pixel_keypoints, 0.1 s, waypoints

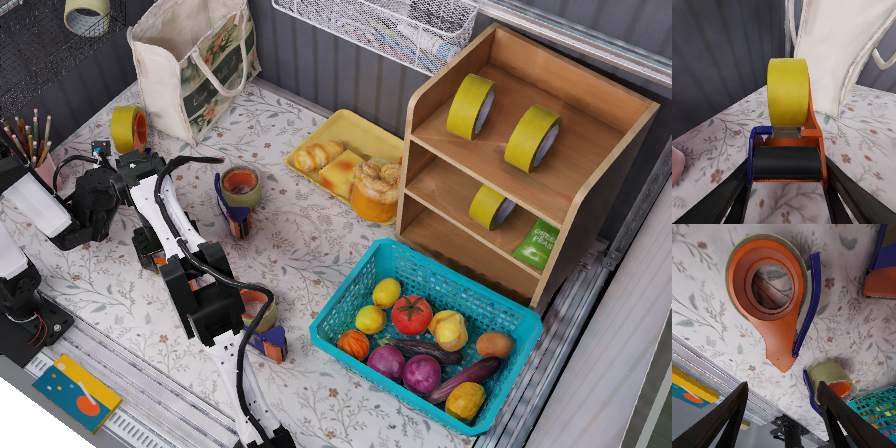R -298 69 1355, 6 59 80, 92 -35 19, 71. L -456 -117 1542, 4 -61 79, 100 0 -5, 60. Camera 1248, -1 -59 -81

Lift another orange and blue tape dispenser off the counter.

R325498500316569500365541500 L269475505295427507277426505
